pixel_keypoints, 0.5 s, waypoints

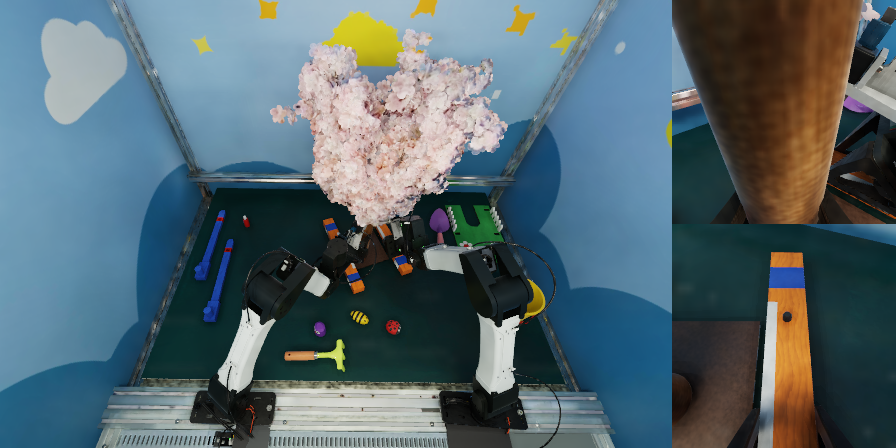R 189 55 1048, -26 -13 96, 94 -26 22, 36. L 94 28 982, 57 -58 59, 82 47 -32, 32. Camera 870, 1 -64 -77

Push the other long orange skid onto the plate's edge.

R571534500552525504556522496 L506549495530514494525509484
